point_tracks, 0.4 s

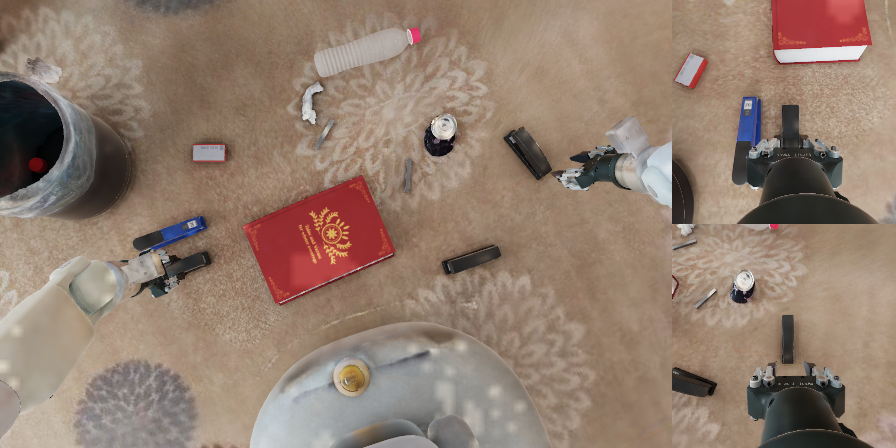R 459 -116 1033, -16 -13 98, 79 -61 5, 50. L -328 93 1093, 23 -3 97, 38 92 -6, 30. Camera 1120, 1 -7 -100
0: (604.1, 168.1, 0.916)
1: (550.5, 177.1, 1.032)
2: (577.4, 156.0, 1.035)
10: (148.7, 274.4, 0.976)
11: (186.0, 278.4, 1.091)
12: (177.5, 256.6, 1.094)

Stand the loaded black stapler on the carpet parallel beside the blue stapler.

0: (591.4, 160.4, 0.934)
1: (539.9, 170.2, 1.050)
2: (566.4, 149.3, 1.053)
10: (147.7, 275.0, 0.970)
11: (186.6, 282.8, 1.085)
12: (175.5, 254.0, 1.090)
